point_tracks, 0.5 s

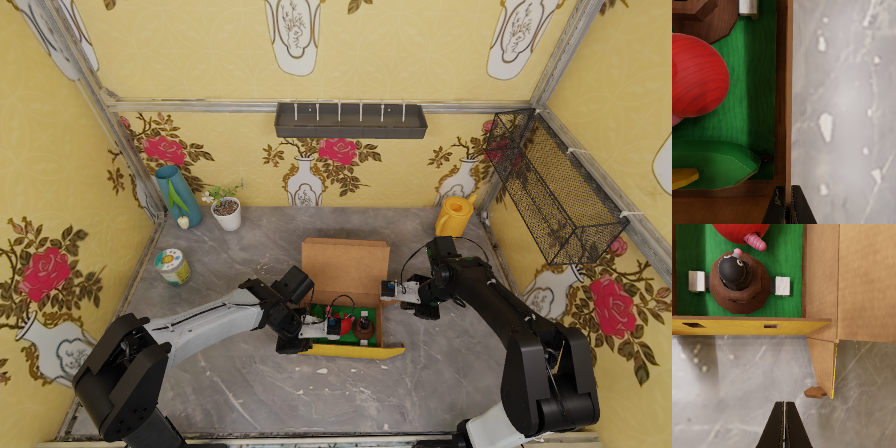R 179 211 821, -40 49 78, 6 -83 55, 0. L -68 293 778, 37 65 66, -6 73 -68, 3. Camera 845, 1 -66 -75
0: (435.2, 290.7, 0.728)
1: (405.8, 309.7, 0.816)
2: (405.3, 302.1, 0.827)
10: (285.0, 322.2, 0.699)
11: (307.7, 348.7, 0.771)
12: (308.8, 339.6, 0.786)

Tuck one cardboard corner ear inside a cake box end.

0: (437.2, 288.3, 0.723)
1: (408.2, 306.0, 0.815)
2: (407.9, 298.4, 0.825)
10: (284.9, 322.3, 0.699)
11: (307.6, 348.4, 0.772)
12: (308.6, 340.3, 0.785)
